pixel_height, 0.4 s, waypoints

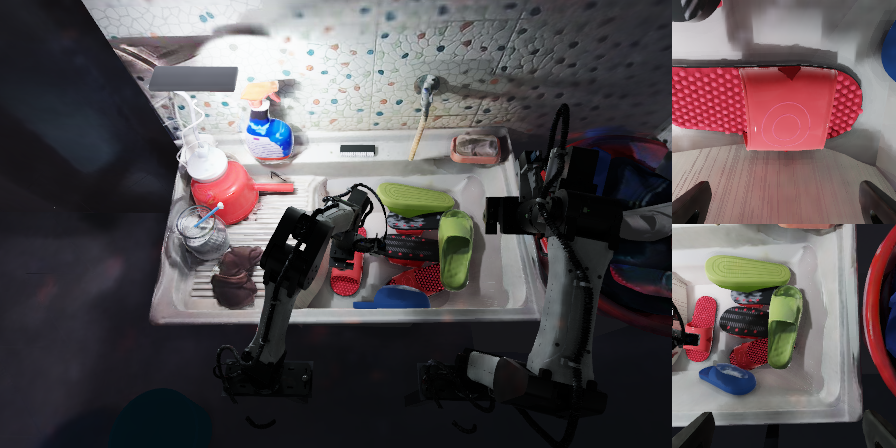R 329 662 358, 2 88 48, 100 -1 -3, 94. L 2 1028 439, 0 100 0, -14 0 -99, 94. Camera 1153, -2 89 46, 100 2 0

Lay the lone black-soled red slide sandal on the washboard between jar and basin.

L348263069498506502500
